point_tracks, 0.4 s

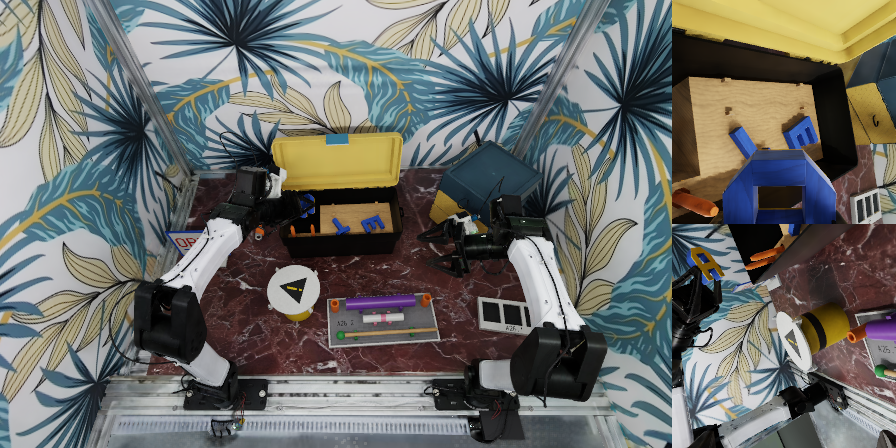R 210 61 826, -86 10 50, 39 76 52, 78. L -80 -44 931, 68 -9 73, 67 -31 -67, 43. Camera 974, -2 -56 -83
0: (482.5, 246.6, 0.766)
1: (421.4, 234.7, 0.800)
2: (432.5, 265.1, 0.851)
10: (267.4, 210.3, 0.844)
11: (312.9, 203.0, 0.910)
12: (297.8, 211.3, 0.952)

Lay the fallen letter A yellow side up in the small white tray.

0: (506.0, 237.2, 0.705)
1: (446.3, 210.8, 0.772)
2: (444.9, 256.1, 0.778)
10: (311.7, 219.1, 0.815)
11: (363.5, 205.2, 0.825)
12: (354.8, 208.2, 0.879)
